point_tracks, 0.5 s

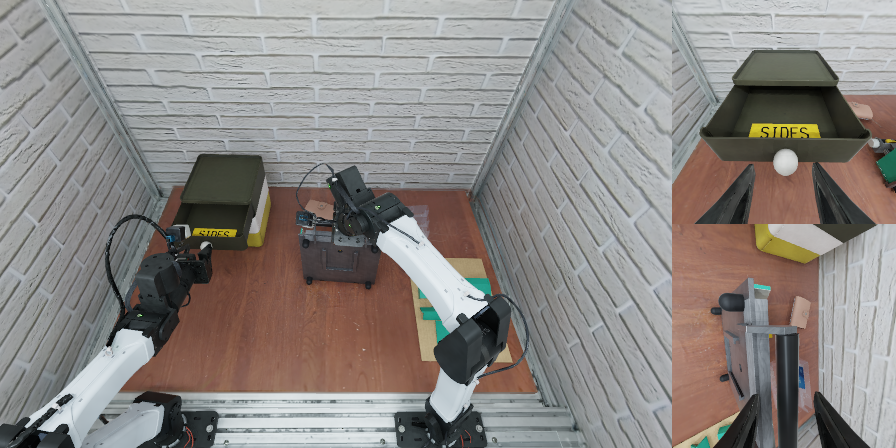R 12 1 817, -21 5 98, 7 -99 7, 46. L -341 62 834, 1 -55 84, 100 1 0, 52. Camera 905, 1 -63 -78
0: (354.0, 221.5, 0.700)
1: (340.1, 238.1, 0.815)
2: (342.0, 211.0, 0.820)
10: (178.4, 283.1, 0.734)
11: (212.3, 249.5, 0.834)
12: (183.2, 249.1, 0.834)

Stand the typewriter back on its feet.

0: (353.9, 221.0, 0.703)
1: (340.0, 238.2, 0.817)
2: (341.8, 211.2, 0.823)
10: (177.2, 281.3, 0.728)
11: (211.9, 247.1, 0.827)
12: (182.9, 246.3, 0.828)
